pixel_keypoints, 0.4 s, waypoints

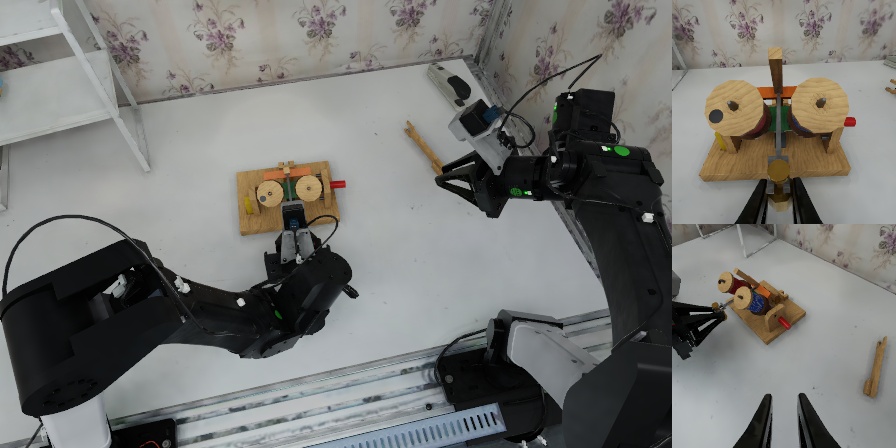R 166 -72 643, -71 -10 69, 55 -70 46, 20. L -70 8 735, -14 -69 71, 99 -10 9, 18. Camera 712, 0 -54 -84

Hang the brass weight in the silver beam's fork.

R692431500606440502615417498 L465590510465508508454510510
